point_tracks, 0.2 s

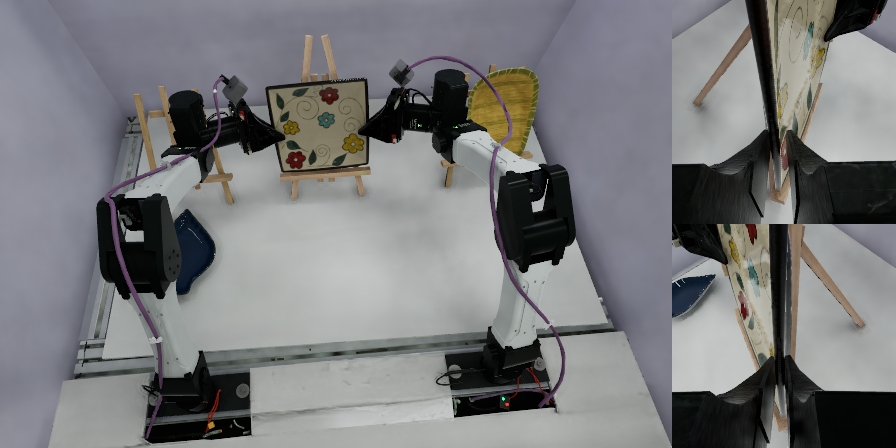R 65 -218 894, -94 -19 28, 33 -65 68, 7. L -129 -203 893, 91 -32 28, 42 60 -68, 14. Camera 884, -1 -47 -88
0: (418.5, 133.0, 0.860)
1: (363.2, 129.4, 0.885)
2: (366.6, 123.6, 0.903)
10: (225.5, 147.4, 0.860)
11: (280.7, 136.6, 0.882)
12: (275.9, 129.9, 0.905)

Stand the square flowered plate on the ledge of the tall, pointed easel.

0: (418.6, 137.3, 0.868)
1: (364.3, 133.5, 0.897)
2: (366.9, 129.4, 0.911)
10: (227.8, 150.8, 0.868)
11: (281.3, 138.7, 0.896)
12: (278.5, 134.9, 0.910)
